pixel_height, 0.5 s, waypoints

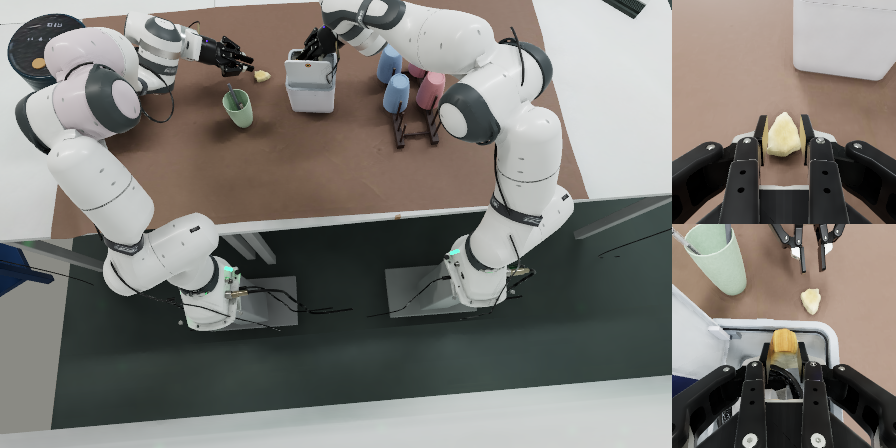R -114 974 797, -70 71 -6, -2 6 100, 30. L -281 1027 837, 81 57 10, 13 -1 -99, 29. Camera 1098, -1 96 29, 100 1 0

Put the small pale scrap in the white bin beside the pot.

R300064124500500500514 L249064071500501500544
